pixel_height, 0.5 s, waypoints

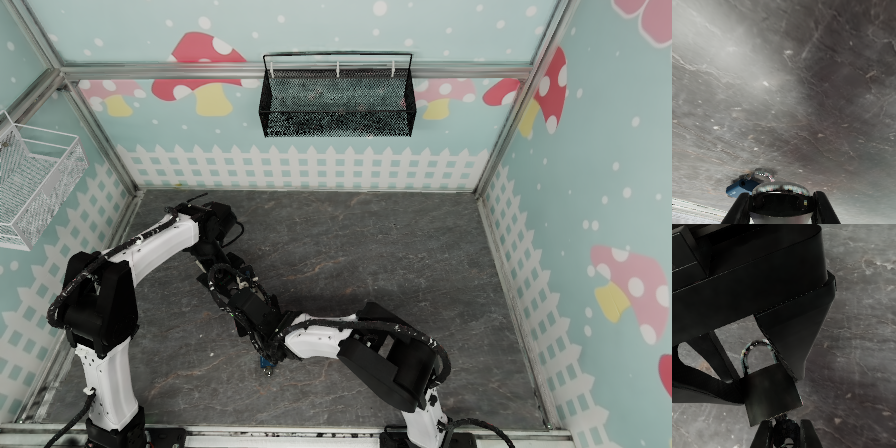R -207 813 400, -47 61 64, 86 15 48, 15. L -240 813 428, 28 93 -23, 66 -1 75, 31. Camera 893, 1 78 62, 100 -1 0

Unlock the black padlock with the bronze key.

R248303081470498524485 L237294081499500499495
